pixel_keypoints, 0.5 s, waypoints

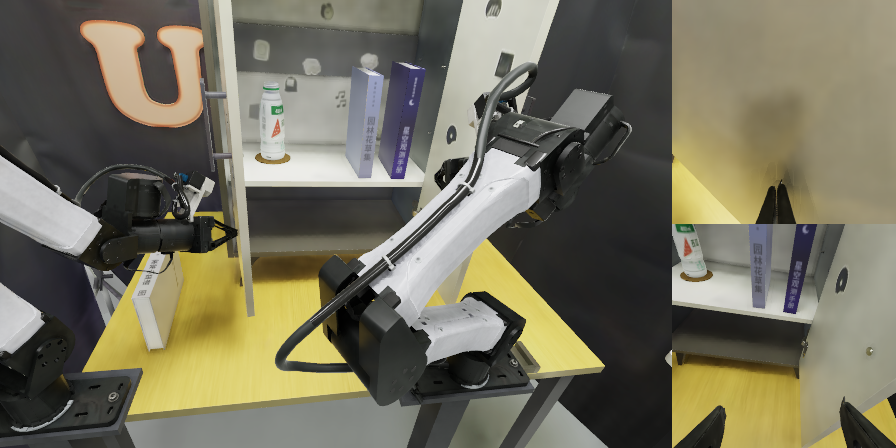R 204 -80 555, -19 -21 96, 98 -15 16, 73. L -210 18 679, 66 -2 75, 75 -2 -66, 0. Camera 683, 7 -85 -52

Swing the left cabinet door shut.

R671428562589427521630416551 L380521535433505538427503536
